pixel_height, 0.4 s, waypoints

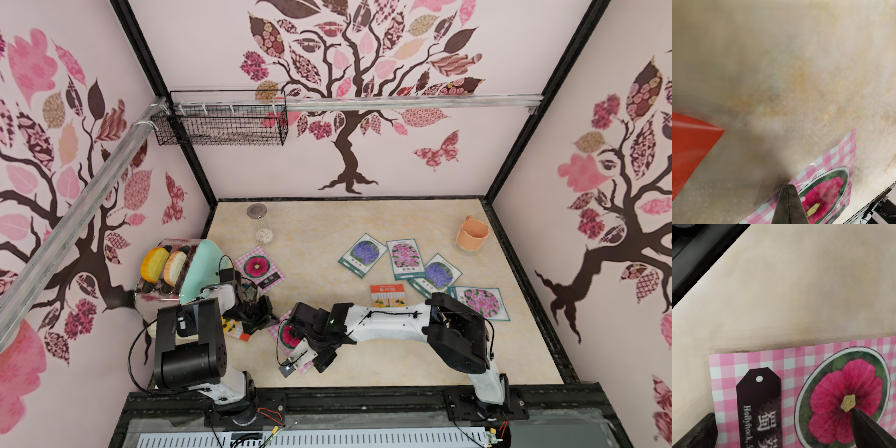R -88 853 265, -40 92 3, -66 -30 69, 86. L -188 867 354, 55 83 12, 73 -55 40, 0. Camera 881, 0 76 65, 100 1 0

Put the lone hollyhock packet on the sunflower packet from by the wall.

R305346023499500496499 L276320008501499501501
